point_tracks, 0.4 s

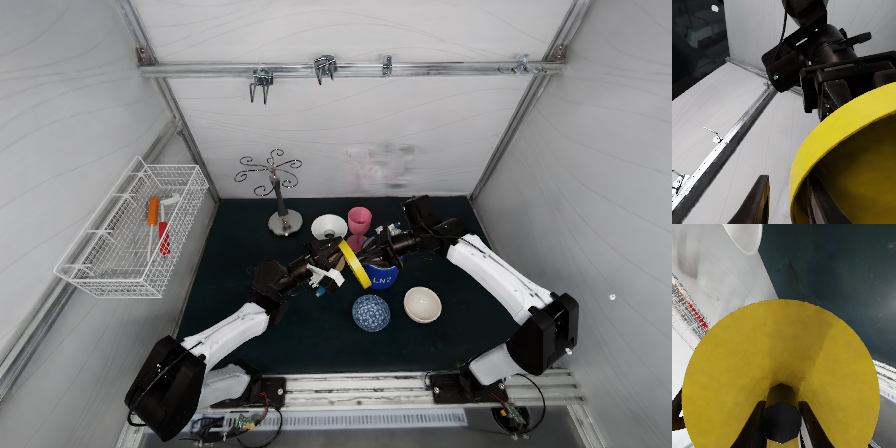R 75 88 730, -88 34 33, 46 80 39, 23. L 11 53 688, 84 -53 8, 40 73 56, 27. Camera 888, 0 -64 -77
0: (407.4, 242.5, 0.690)
1: (360.6, 250.8, 0.721)
2: (367.4, 262.9, 0.738)
10: (299.7, 271.1, 0.678)
11: (344.0, 251.4, 0.701)
12: (336.6, 238.6, 0.675)

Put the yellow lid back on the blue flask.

0: (407.7, 242.2, 0.690)
1: (361.5, 252.0, 0.721)
2: (366.8, 261.5, 0.734)
10: (293.3, 276.3, 0.678)
11: (338.0, 257.1, 0.703)
12: (330.4, 244.0, 0.676)
